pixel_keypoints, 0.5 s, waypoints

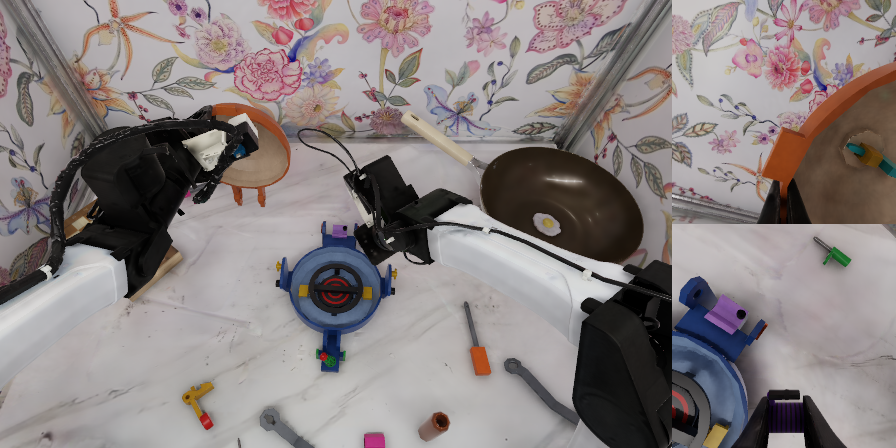R 82 19 716, -4 6 100, 85 -53 6, 25. L -190 -160 584, 21 -80 56, 38 59 71, 5. Camera 696, 1 -58 -81

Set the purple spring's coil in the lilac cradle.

R522510487511475482522473477 L336427500376345497368330503
